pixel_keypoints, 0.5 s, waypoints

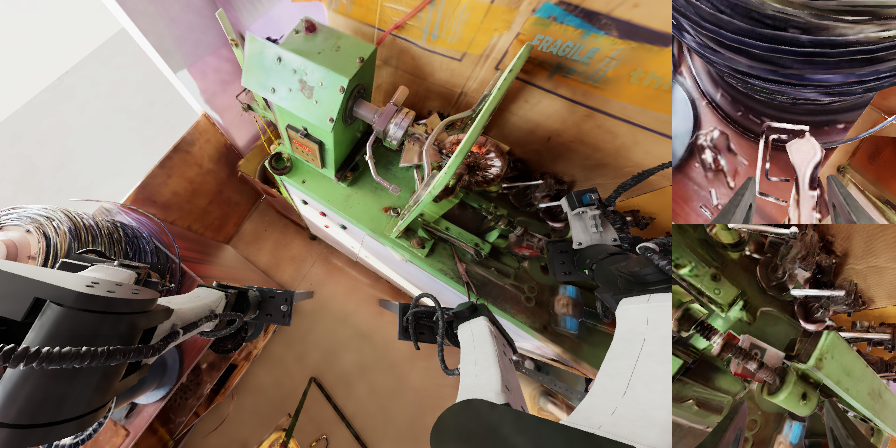R 450 41 423, 42 -19 89, 87 -19 -46, 55. L -469 164 565, -47 30 83, -4 -95 32, 50. Camera 666, -5 -29 -96

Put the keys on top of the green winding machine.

R735623627679548564725575610 L315549459346528485328557499
